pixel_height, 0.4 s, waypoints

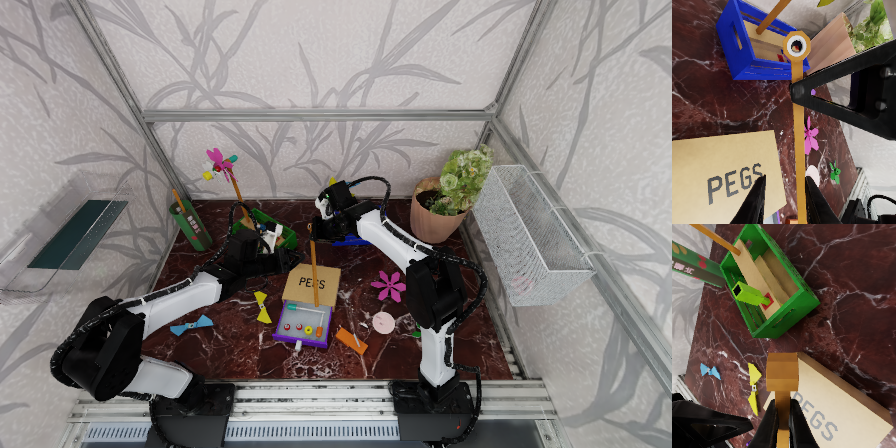R -70 689 531, -61 75 26, 79 54 30, 8. L -113 704 465, 73 47 49, 65 -71 -29, 25. Camera 878, 0 76 65, 100 0 0

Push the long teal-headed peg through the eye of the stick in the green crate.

R319220250514500511492 L300269149508512521501
